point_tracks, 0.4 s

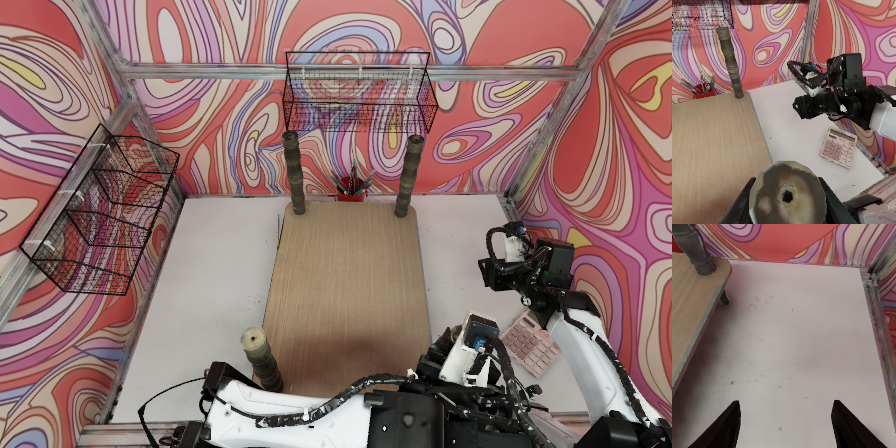R 379 93 832, -8 -20 98, 99 -8 7, 65. L 181 170 502, 39 -46 80, 92 28 -28, 39. Camera 894, 1 -63 -78
0: (525.9, 281.1, 0.715)
1: (477.7, 264.4, 0.829)
2: (512.1, 261.3, 0.835)
10: (451.8, 417.9, 0.406)
11: (483.4, 350.2, 0.493)
12: (441.6, 334.7, 0.510)

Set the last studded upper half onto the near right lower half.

0: (525.8, 281.1, 0.715)
1: (477.5, 264.4, 0.829)
2: (512.3, 261.3, 0.835)
10: (447.2, 424.6, 0.419)
11: (471.6, 349.3, 0.507)
12: (434.9, 337.5, 0.518)
